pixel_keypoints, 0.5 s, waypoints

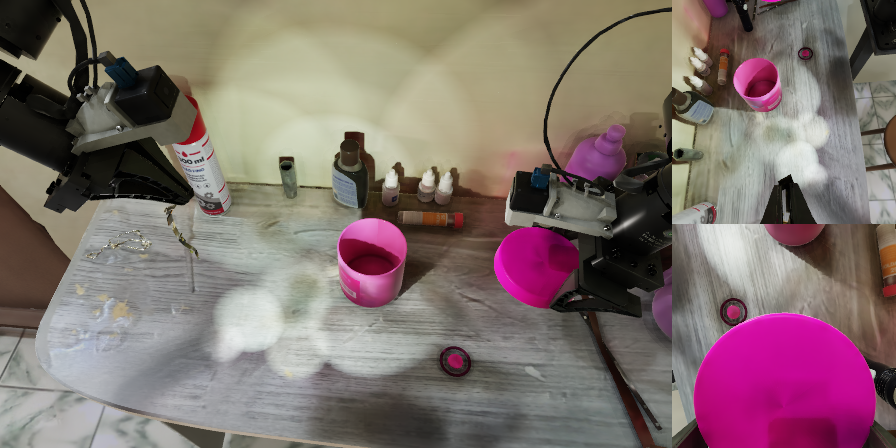R 242 47 507, -32 49 81, 27 -78 57, 88. L -146 -29 434, 71 42 57, -9 85 -51, 6. Camera 595, -4 -57 -82

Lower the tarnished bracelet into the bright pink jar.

R822480499724605524724527478 L267329461415415445416390442
